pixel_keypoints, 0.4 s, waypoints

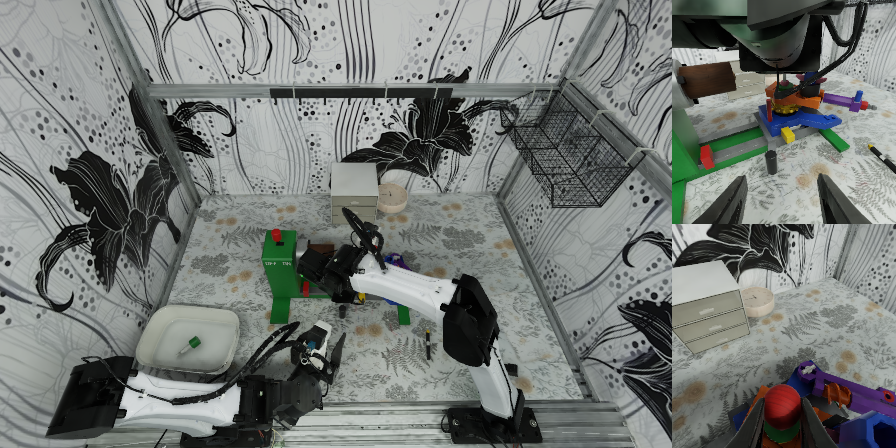R 90 73 833, 47 -34 82, 86 38 -34, 27. L -12 246 732, 45 -56 70, 89 35 -29, 50. Camera 884, 0 -64 -77

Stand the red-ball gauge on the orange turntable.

R515576506529541502540548508 L467733500508672502482653499
